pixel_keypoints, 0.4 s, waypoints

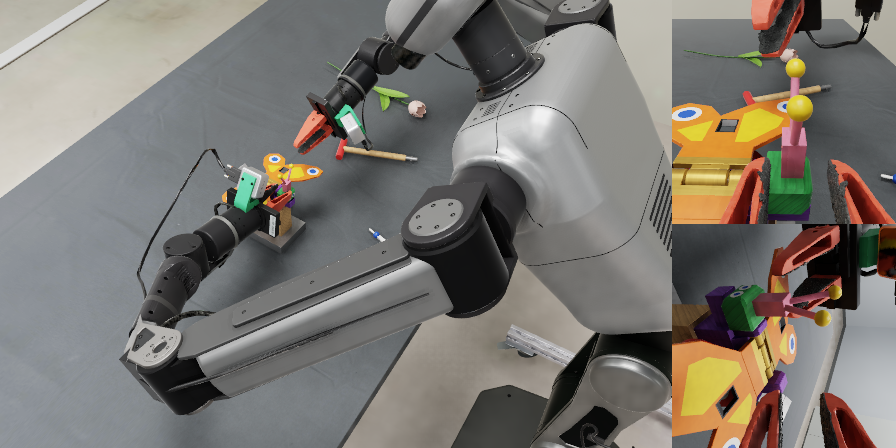R -65 -146 1205, -63 76 -17, -34 -47 -81, 17. L -102 -54 1173, 56 -48 68, 82 42 -38, 25. Camera 983, 0 -67 -74

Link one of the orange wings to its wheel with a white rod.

R506312500470392502460373498 L386517476443476478420459479
